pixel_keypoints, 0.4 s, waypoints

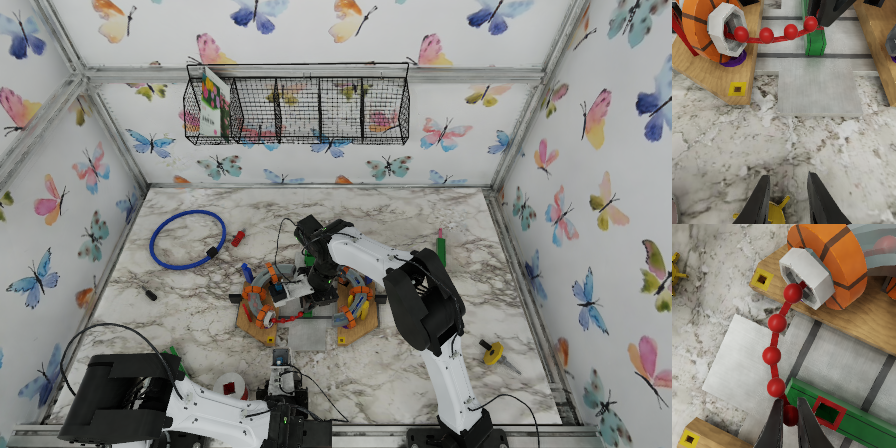R -70 197 893, -35 74 58, -42 -68 60, 13. L -104 336 814, 0 -22 98, 100 0 0, 29. Camera 883, 0 -63 -78

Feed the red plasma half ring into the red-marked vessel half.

R488570502473626500468614495 L444788500465729500440729500
